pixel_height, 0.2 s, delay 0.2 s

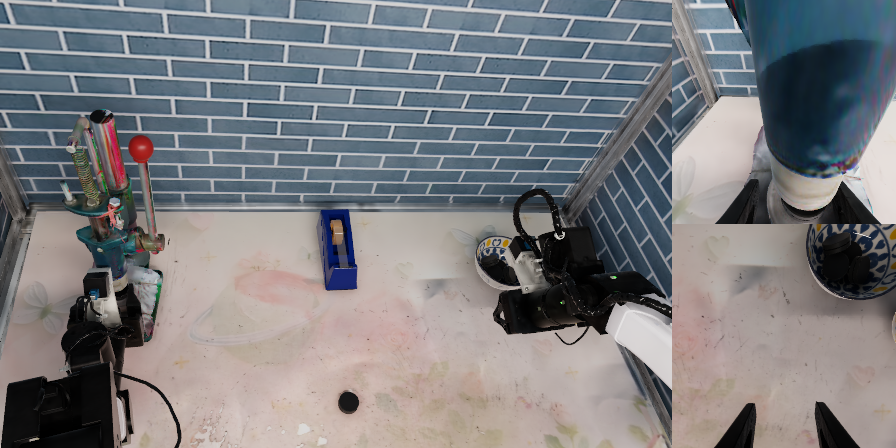R 406 759 465, -8 91 40, 98 0 21, 44. L -250 820 484, -16 19 97, 99 0 17, 54. Camera 888, 11 77 63, 99 -14 0

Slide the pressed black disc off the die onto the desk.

R511314129500500500499 L116295062498501500501
